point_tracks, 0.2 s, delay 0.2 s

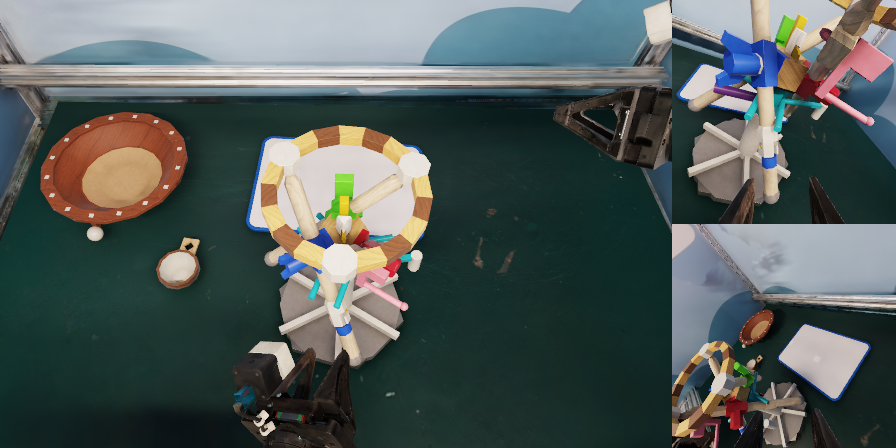R 244 -112 502, -74 -29 60, 66 -20 72, 31. L -13 152 537, 29 -70 66, 89 -7 -46, 41. Camera 703, 1 -54 -84
0: (717.3, 134.9, 0.430)
1: (566.8, 115.2, 0.484)
2: (582.4, 113.2, 0.521)
10: (285.6, 476.6, 0.458)
11: (349.5, 364.8, 0.523)
12: (300.7, 361.4, 0.551)

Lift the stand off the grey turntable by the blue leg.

0: (717.2, 134.9, 0.430)
1: (566.4, 115.3, 0.483)
2: (582.4, 113.2, 0.521)
10: (287.4, 462.4, 0.479)
11: (346.2, 356.1, 0.547)
12: (299.1, 355.0, 0.574)
